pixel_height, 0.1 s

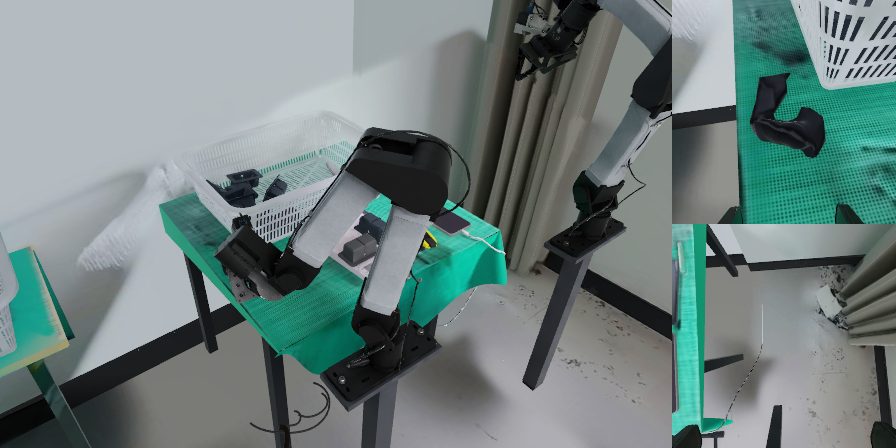R 468 380 1154, -26 88 39, 83 0 56, 92. L -170 635 721, -37 55 75, 89 -4 46, 50. Camera 692, 0 58 81, 100 0 0

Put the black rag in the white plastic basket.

R532072312500500500500 L244266060511515507501
